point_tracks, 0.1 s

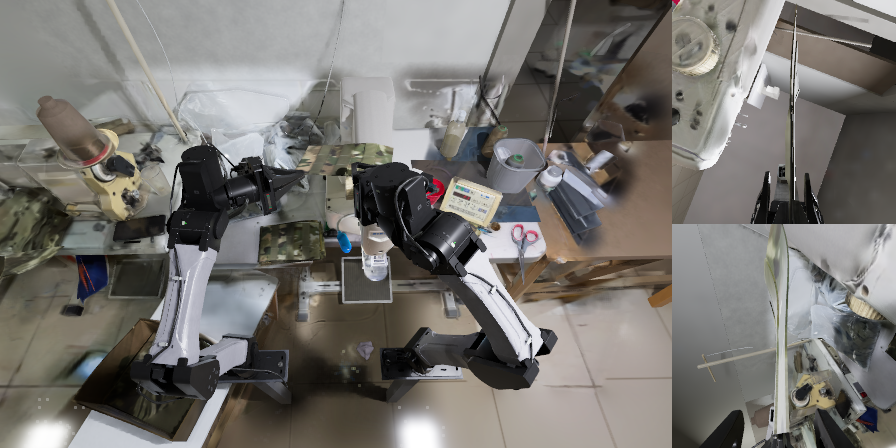R 44 -90 679, -34 -54 77, 8 80 60, 46. L -78 -98 701, 89 -31 33, -7 -81 -58, 2. Camera 985, -3 -54 -84
0: (386.4, 208.9, 0.587)
1: (357.9, 162.4, 0.659)
2: (359.4, 191.9, 0.699)
10: (238.6, 191.7, 0.661)
11: (296.6, 170.1, 0.694)
12: (298.1, 180.0, 0.707)

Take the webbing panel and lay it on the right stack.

0: (382.9, 205.4, 0.594)
1: (354.3, 163.4, 0.670)
2: (355.5, 185.2, 0.700)
10: (238.9, 191.2, 0.659)
11: (297.1, 169.7, 0.692)
12: (298.4, 178.5, 0.704)
